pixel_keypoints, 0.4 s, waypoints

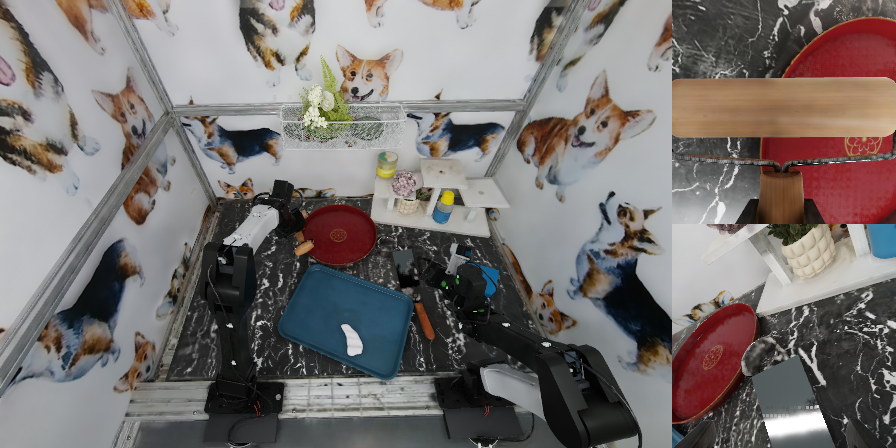R 291 120 868, -25 -46 85, 85 31 42, 74. L -137 19 977, 18 25 95, 87 -50 -3, 23. Camera 875, -2 -64 -77

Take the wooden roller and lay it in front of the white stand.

R606590499569551477581565496 L454505466480502454476508461
